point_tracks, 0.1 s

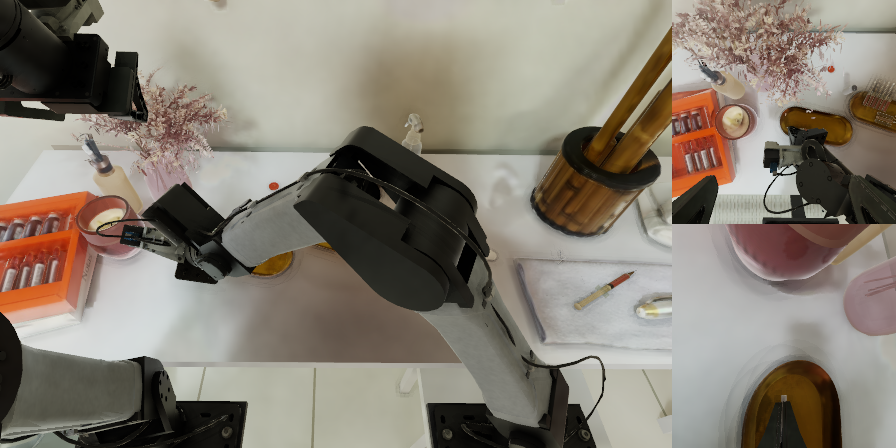R -251 44 661, -50 4 87, 17 -97 14, 2. L -267 -127 421, -1 18 98, 100 1 1, 92. Camera 573, 1 -62 -78
0: (207.8, 250.0, 0.557)
1: (192.9, 254.9, 0.660)
2: (195.7, 242.5, 0.663)
10: (9.0, 41.0, 0.303)
11: (149.3, 112.6, 0.422)
12: (49.1, 111.0, 0.420)

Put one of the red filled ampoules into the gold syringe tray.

0: (209.6, 250.4, 0.562)
1: (194.1, 255.7, 0.664)
2: (196.4, 244.6, 0.667)
10: (9.0, 40.9, 0.303)
11: (149.3, 112.5, 0.422)
12: (49.1, 110.8, 0.420)
